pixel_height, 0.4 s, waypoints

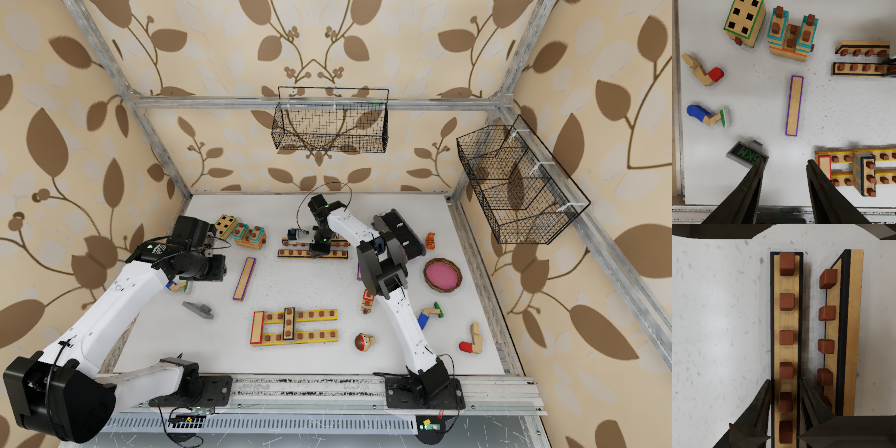R -81 842 548, -35 94 2, 2 -1 100, 31. L -339 687 386, 0 92 40, 100 1 -1, 47. Camera 867, 0 78 63, 100 0 0

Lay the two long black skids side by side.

R313250044498501499475 L224262176507502504510
